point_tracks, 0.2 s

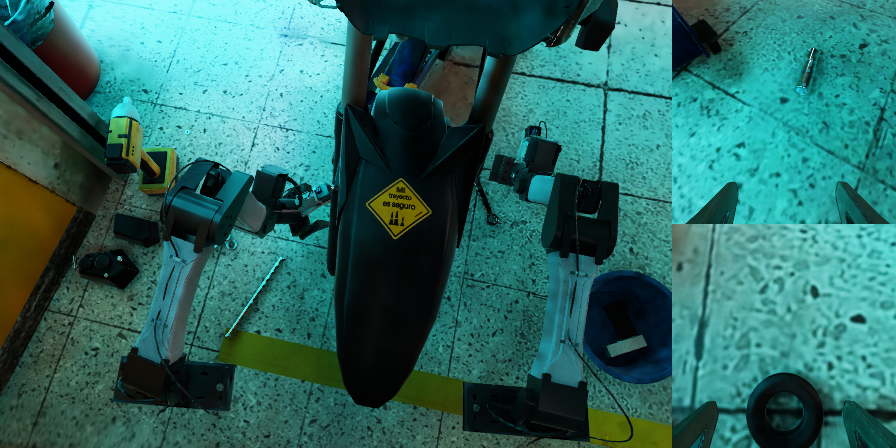R 455 -145 1210, 13 -31 94, 98 19 -7, 88. L -32 -30 1142, 73 -2 69, 30 91 -30, 70. Camera 1165, -3 -28 -96
0: (525.6, 177.3, 1.097)
1: (492.8, 163.5, 1.214)
2: (535.1, 171.1, 1.206)
10: (283.0, 211.5, 1.059)
11: (328.5, 228.4, 1.128)
12: (317.4, 195.0, 1.155)

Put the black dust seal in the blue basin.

0: (523.0, 182.9, 1.114)
1: (491.2, 170.5, 1.234)
2: (533.3, 178.0, 1.224)
10: (283.0, 211.4, 1.059)
11: (328.5, 228.4, 1.128)
12: (317.4, 195.0, 1.155)
